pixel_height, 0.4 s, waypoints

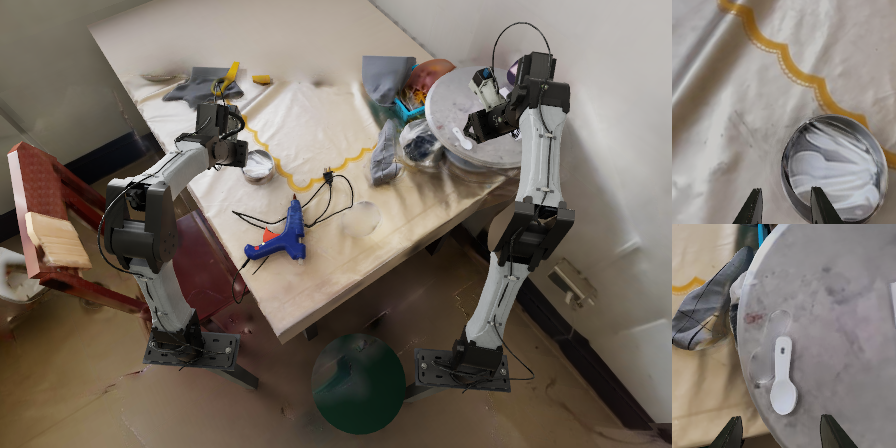R 334 736 632, -23 86 47, 91 2 41, 49. L -259 863 653, 8 82 57, 99 0 -15, 31. Camera 956, 0 89 46, 100 0 0

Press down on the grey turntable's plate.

R465136175498501500499 L240155067502500500499
